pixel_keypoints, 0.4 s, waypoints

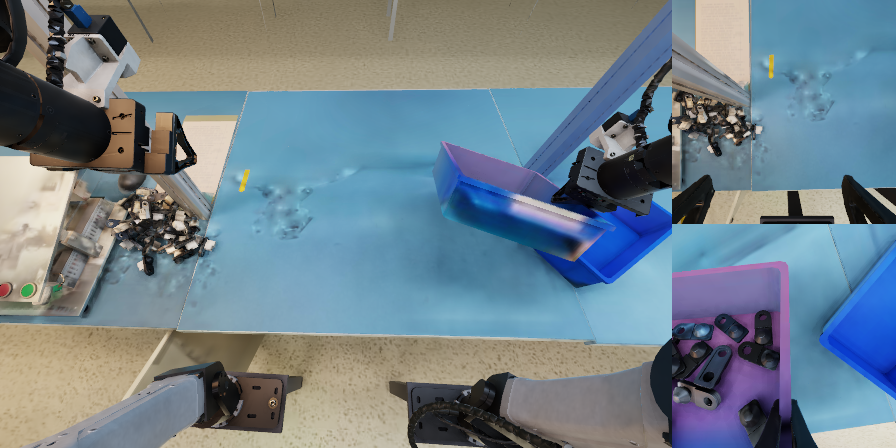R 375 -42 448, -4 20 98, 91 41 -5, 7. L -229 -84 334, 5 0 100, 100 4 -5, 93. Camera 566, -3 -48 -88

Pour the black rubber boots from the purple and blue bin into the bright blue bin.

R833408414731445440743454440
